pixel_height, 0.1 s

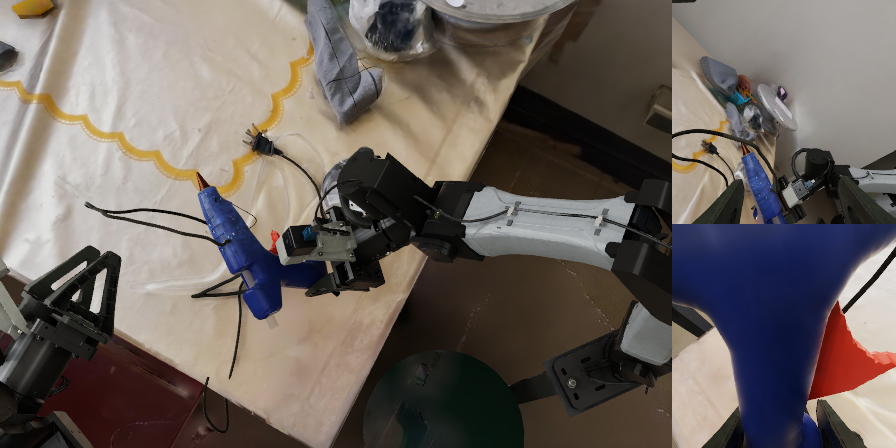R -35 957 223, -73 63 -26, -27 8 96, 50. L -241 743 186, 47 -1 88, 54 -78 -30, 70. Camera 1055, 0 96 29, 100 0 0

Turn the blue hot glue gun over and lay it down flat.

R298266113513503488457 L104266294494499494501
